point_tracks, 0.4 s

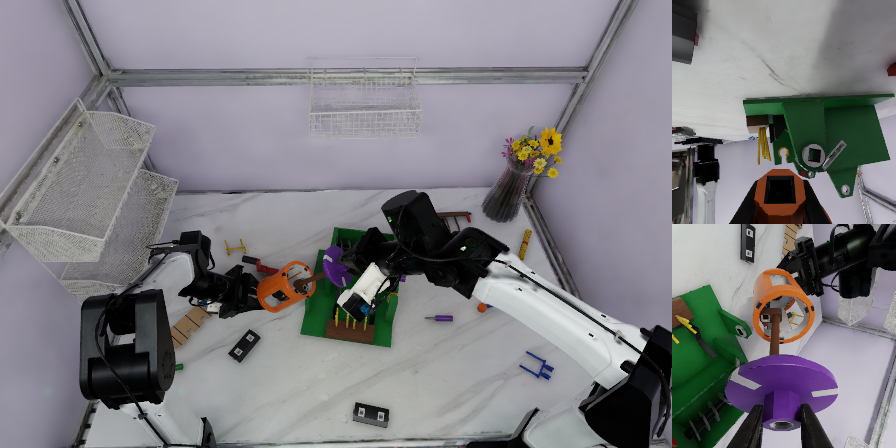R 22 74 721, -69 16 71, -59 -68 -43, 24. L -160 170 867, 76 33 57, -4 -84 54, 26. Camera 878, 0 -64 -77
0: (400.2, 257.7, 0.636)
1: (354.6, 271.2, 0.730)
2: (341.1, 256.2, 0.711)
10: (214.4, 287.1, 0.799)
11: (265.2, 290.4, 0.880)
12: (263.9, 309.8, 0.855)

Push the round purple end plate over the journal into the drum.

0: (397.7, 261.0, 0.644)
1: (349.8, 270.4, 0.733)
2: (343.6, 263.6, 0.725)
10: (214.2, 287.1, 0.799)
11: (264.6, 295.8, 0.873)
12: (264.0, 304.3, 0.862)
